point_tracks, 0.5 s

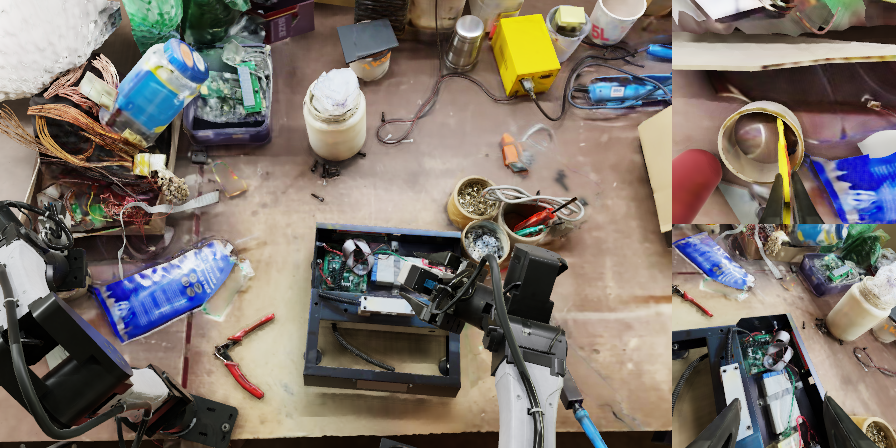R 118 78 846, -67 -29 68, 40 -91 0, 58. L -464 92 992, -10 19 98, 99 -8 11, 4. Camera 1019, 0 -36 -93
0: (483.9, 308.6, 0.764)
1: (404.9, 300.6, 0.845)
2: (425.9, 252.8, 0.846)
10: (41.8, 268.5, 0.875)
11: (77.2, 276.0, 0.994)
12: (62.6, 277.2, 0.991)

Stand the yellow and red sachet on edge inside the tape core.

0: (484.0, 308.5, 0.764)
1: (404.8, 300.9, 0.845)
2: (426.0, 252.6, 0.846)
10: (45.9, 268.9, 0.877)
11: (80.1, 276.6, 0.995)
12: (68.1, 277.6, 0.993)
